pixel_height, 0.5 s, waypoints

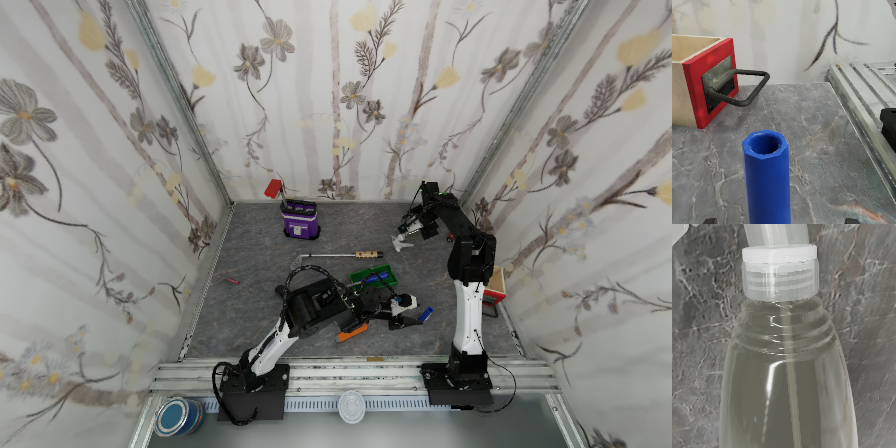R 361 823 654, 2 96 29, -42 -26 87, 97. L 274 808 281, 99 11 -8, -8 2 -100, 50. Camera 897, 1 78 63, 100 -1 0

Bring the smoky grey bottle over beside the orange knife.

R416230040500500499500 L423314078498497503499
